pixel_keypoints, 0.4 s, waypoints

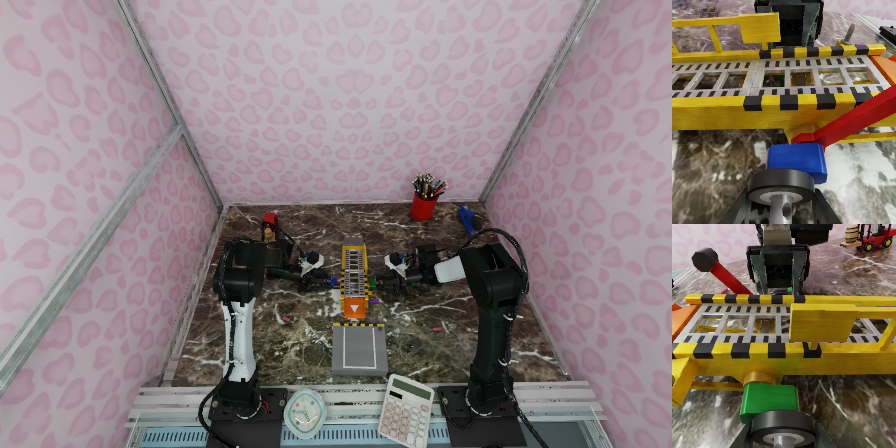R 150 200 951, -94 20 27, 8 -63 77, 39. L -35 196 961, 94 27 20, -3 65 -76, 39. Camera 876, -2 -65 -76

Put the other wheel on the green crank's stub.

R579578500543594505543578495 L456571499490592505490575495
